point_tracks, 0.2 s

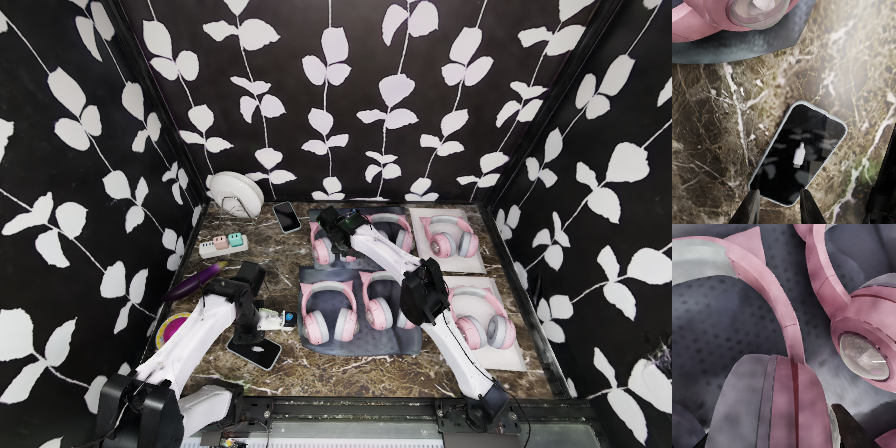R 54 82 1006, 17 21 96, 97 15 -20, 57. L -205 286 796, 7 60 80, 4 79 -61, 30. Camera 897, 2 -64 -77
0: (347.4, 242.9, 0.890)
1: (341.1, 246.4, 1.014)
2: (363.5, 250.2, 0.998)
10: (244.8, 315.5, 0.701)
11: (257.7, 341.4, 0.781)
12: (259.9, 322.4, 0.811)

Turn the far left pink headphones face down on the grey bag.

0: (347.5, 242.3, 0.887)
1: (346.6, 246.6, 1.006)
2: (357.4, 248.5, 0.999)
10: (244.3, 321.2, 0.705)
11: (252.3, 348.4, 0.781)
12: (256.7, 329.5, 0.813)
